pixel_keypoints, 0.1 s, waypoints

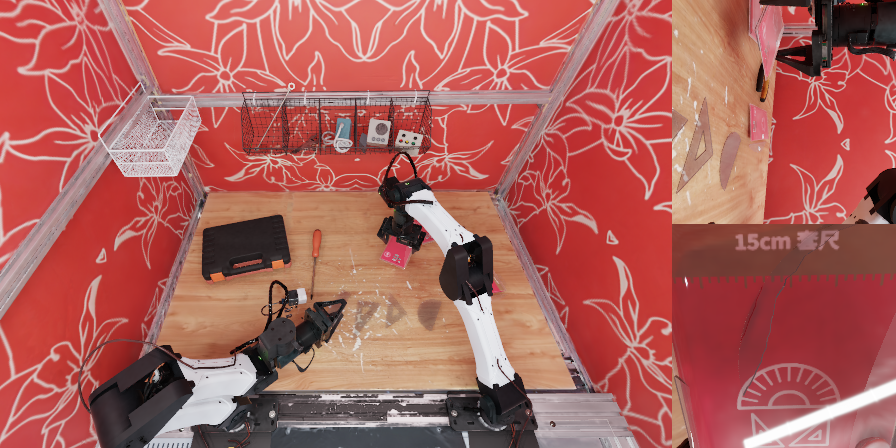R 200 66 982, 10 61 79, 88 31 -35, 85. L 9 216 786, 75 -40 52, 12 -69 -71, 59. Camera 875, -1 -64 -77

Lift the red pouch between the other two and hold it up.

R560505436541530443568555441 L465671499506615497501641503
